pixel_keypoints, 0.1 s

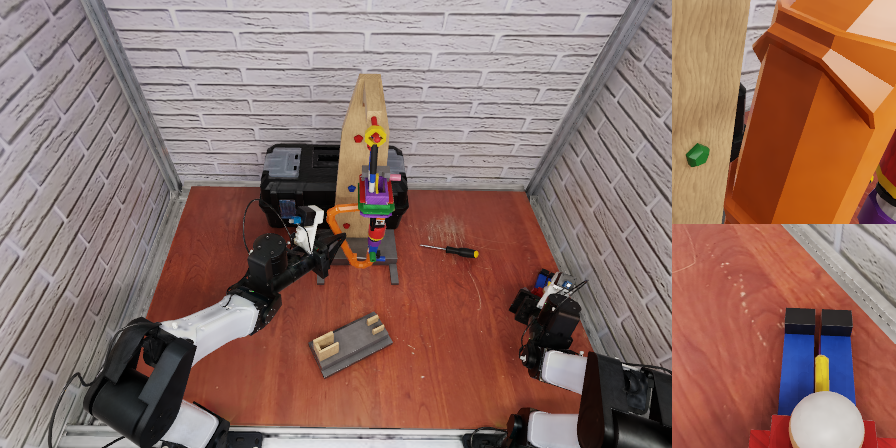R 498 182 904, 43 -33 84, 88 38 -29, 81. L 4 26 814, 74 -47 48, 67 42 -62, 16. Camera 887, 1 -63 -78

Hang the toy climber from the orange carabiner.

R708657499688599498733632490 L458561500505521506498515494
